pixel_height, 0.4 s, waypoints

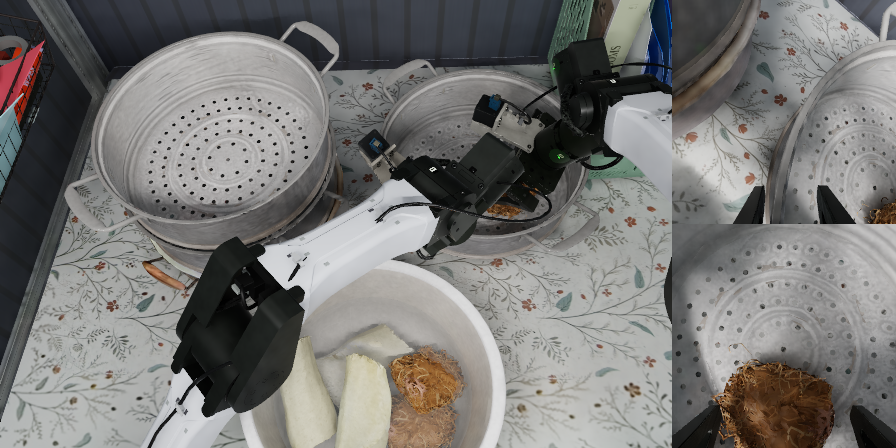R 183 742 487, -42 88 23, 51 2 86, 92. L 24 716 440, -25 73 63, 79 -23 57, 38. Camera 793, -9 87 49, 99 10 0

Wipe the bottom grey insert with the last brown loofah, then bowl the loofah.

R502185028496497503501 L404199068499503500499
